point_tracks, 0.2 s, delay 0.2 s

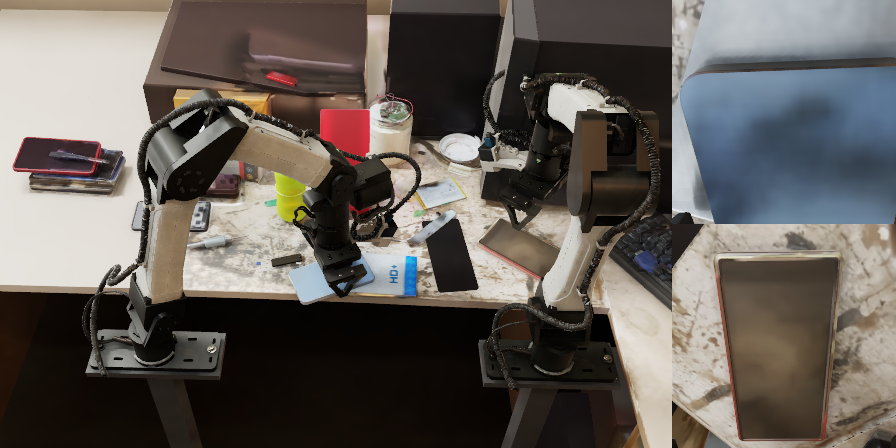R 336 -27 1281, 0 69 73, 64 -56 53, 93. L -6 81 1296, 1 67 74, 38 69 -62, 93. Camera 1019, 0 -69 -73
0: (546.4, 155.3, 1.194)
1: (515.1, 226.6, 1.251)
2: (548.0, 190.6, 1.311)
10: (331.6, 224.4, 1.207)
11: (345.0, 295.1, 1.261)
12: (320.5, 247.7, 1.331)

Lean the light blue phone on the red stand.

0: (547.5, 154.4, 1.188)
1: (515.6, 225.9, 1.246)
2: (549.1, 189.1, 1.305)
10: (329.7, 227.2, 1.210)
11: (343.8, 298.0, 1.262)
12: (319.1, 251.0, 1.334)
